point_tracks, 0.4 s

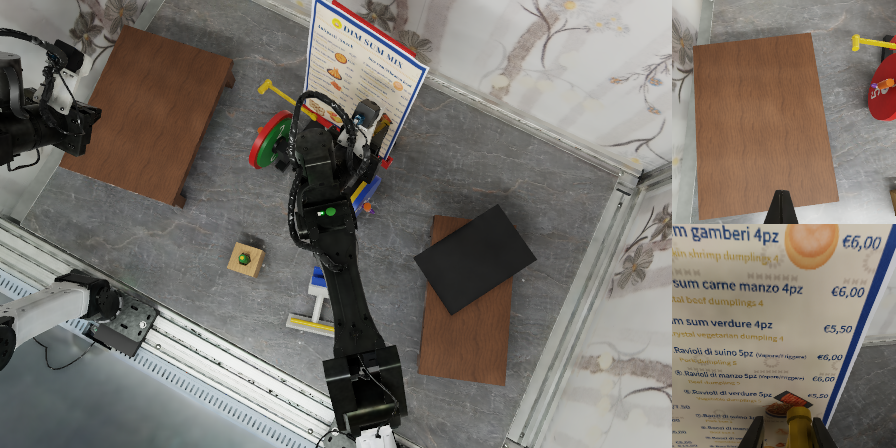R 70 -170 854, 57 -67 48, 81 56 -17, 29. L -385 -175 774, 26 -36 90, 90 44 -9, 0. Camera 1022, -1 -18 -98
0: (337.4, 169.0, 0.796)
1: (364.7, 119.6, 0.858)
2: (387.8, 134.5, 0.850)
10: (31.7, 127.4, 0.666)
11: (99.1, 116.6, 0.773)
12: (88.4, 111.3, 0.775)

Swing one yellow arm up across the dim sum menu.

0: (314.3, 160.3, 0.814)
1: (343.2, 116.5, 0.882)
2: (362.5, 123.9, 0.867)
10: (31.6, 127.5, 0.666)
11: (99.1, 116.5, 0.773)
12: (88.3, 111.3, 0.774)
